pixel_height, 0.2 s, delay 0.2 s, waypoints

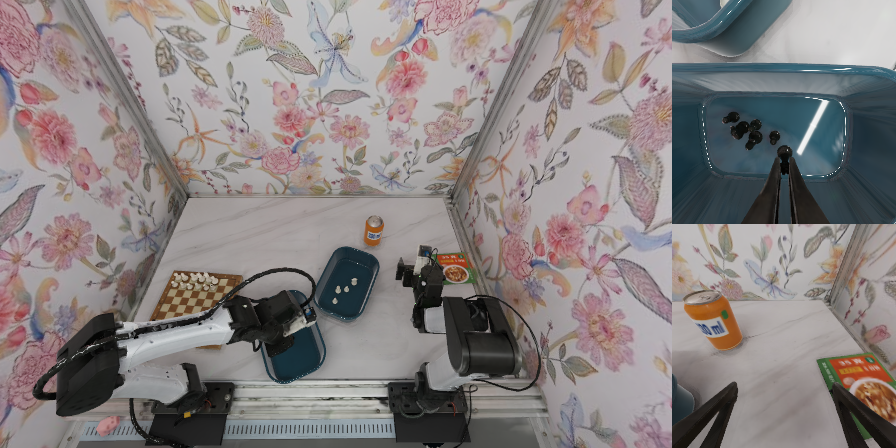R 267 792 490, 10 34 94, 100 -3 -9, 95. L -129 821 255, 26 96 13, 41 1 -91, 10. Camera 882, 1 77 63, 100 -1 0

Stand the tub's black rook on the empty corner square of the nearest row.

R417262090 L285337084505500493496
